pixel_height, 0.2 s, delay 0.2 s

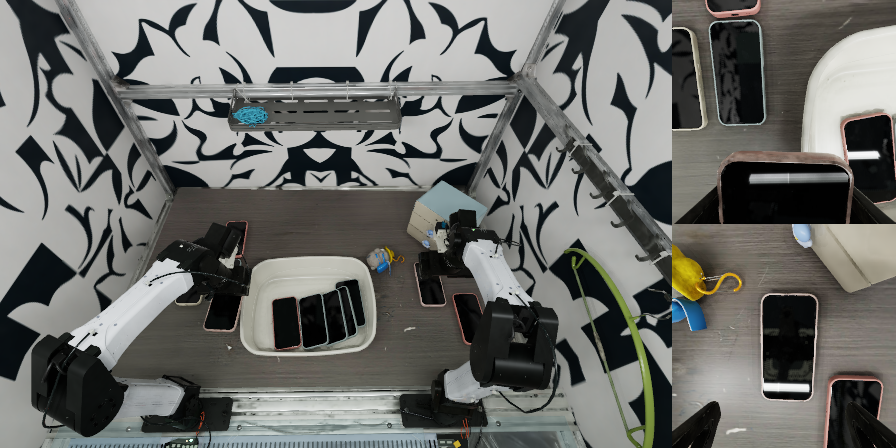R 288 772 454, -3 96 28, 100 3 3, 90. L -269 745 392, -2 96 28, 100 3 -2, 78. Camera 885, 0 78 63, 100 0 0

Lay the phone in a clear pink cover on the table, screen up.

R438271114500500500501 L213296137501499499482
